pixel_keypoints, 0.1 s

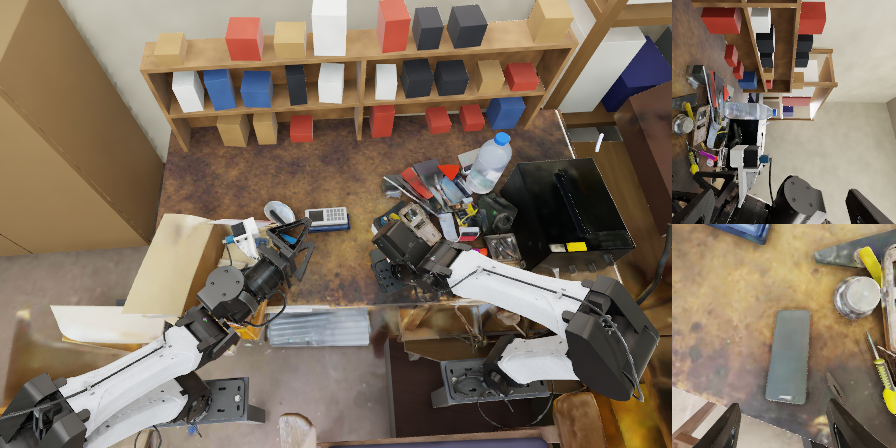R 122 97 887, -17 9 98, 90 -39 20, 62. L -54 23 744, 66 -66 36, 0 -48 -88, 93. Camera 914, -1 -47 -88

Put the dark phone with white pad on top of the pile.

R573572510539573513569555507 L424587500469495496473538503
